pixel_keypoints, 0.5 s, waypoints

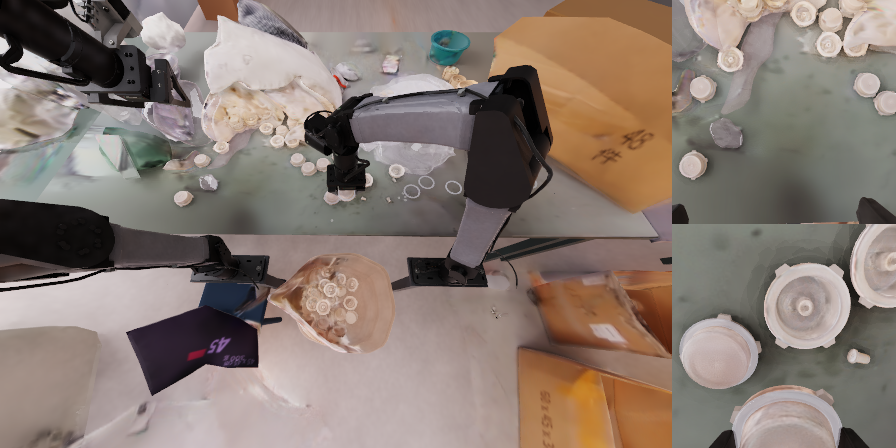R 33 -101 577, 7 34 94, 100 -2 -6, 55. L -349 -245 373, 1 -10 99, 100 1 -1, 92. Camera 565, -1 -39 -92

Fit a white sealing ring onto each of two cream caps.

R520446554506472544527473550 L243243500
